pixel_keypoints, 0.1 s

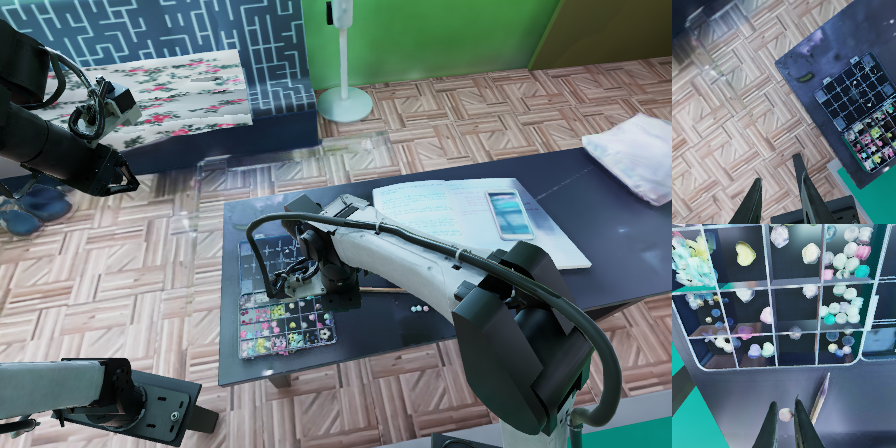R 7 140 655, 2 56 83, -10 -82 56, 10. L -320 -64 531, 18 21 96, 90 36 -25, 26. Camera 674, 0 -55 -84

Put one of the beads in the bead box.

R476565484480616493479601484 L213387500301445499277428501
